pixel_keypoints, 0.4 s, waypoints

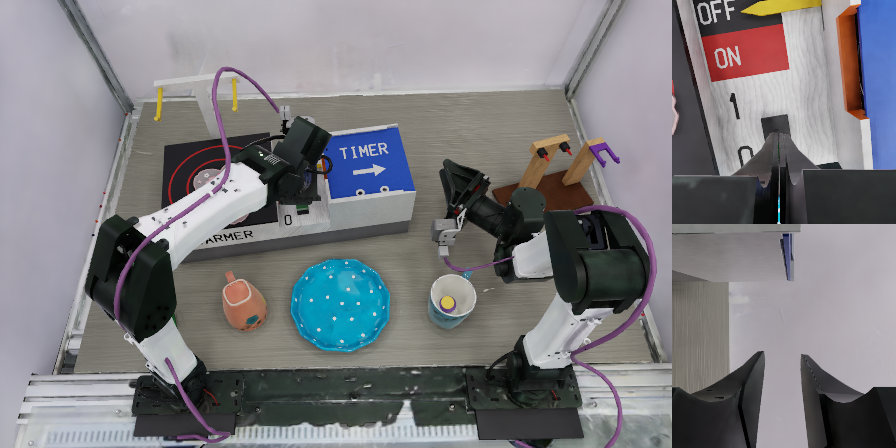R 218 -103 968, -76 -53 36, -3 -54 -84, 25. L -67 -60 961, 5 -13 99, 100 0 -5, 0. Camera 938, -3 -51 -86

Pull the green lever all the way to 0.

R662470500607433497610413502 L458441506470440506460440505
